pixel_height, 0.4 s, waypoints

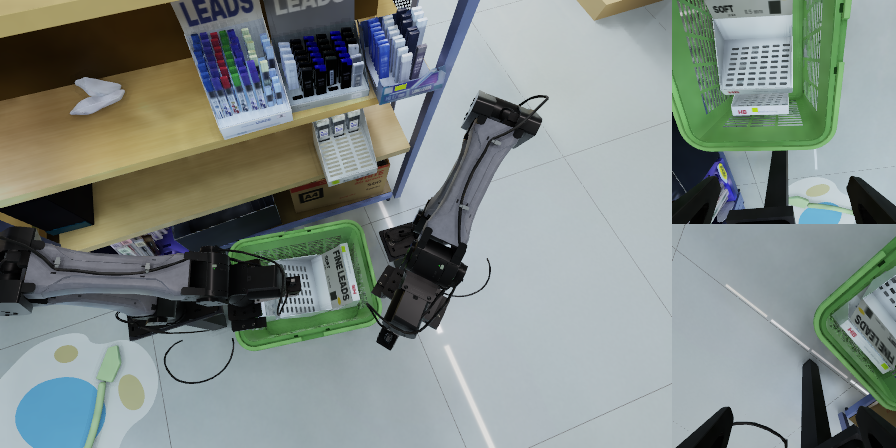R 148 757 102, 3 99 -14, -85 10 52, 92. L -176 784 119, 8 100 1, 16 0 -99, 91. Camera 1168, 0 94 35, 100 0 0

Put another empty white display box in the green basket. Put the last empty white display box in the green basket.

R406305411500500500501 L254298410500502495501
